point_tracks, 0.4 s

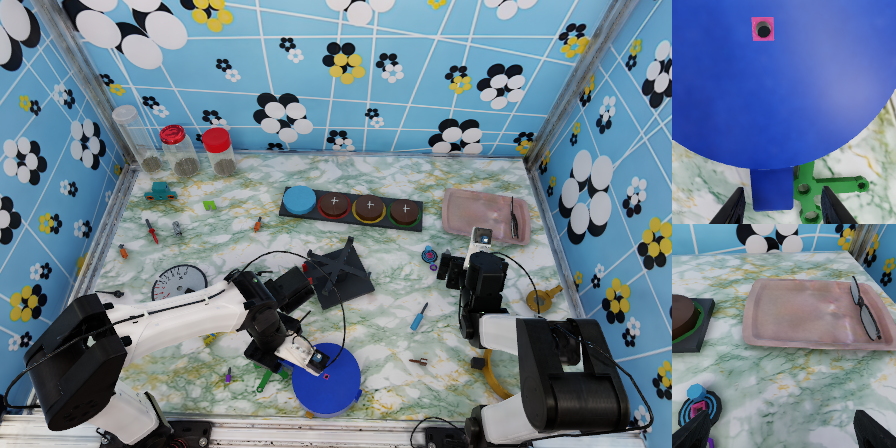R 303 77 939, 19 -45 87, 98 14 -14, 92. L -106 268 831, 15 66 74, -46 70 -54, 49. Camera 884, 1 -56 -83
0: (474.6, 288.4, 0.834)
1: (444.1, 254.0, 0.947)
2: (494.8, 261.3, 0.931)
10: (267.3, 329.0, 0.742)
11: (274.1, 372.5, 0.812)
12: (292.3, 342.5, 0.849)

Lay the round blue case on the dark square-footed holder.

10: (269.5, 331.2, 0.755)
11: (276.6, 371.6, 0.829)
12: (293.8, 341.8, 0.864)
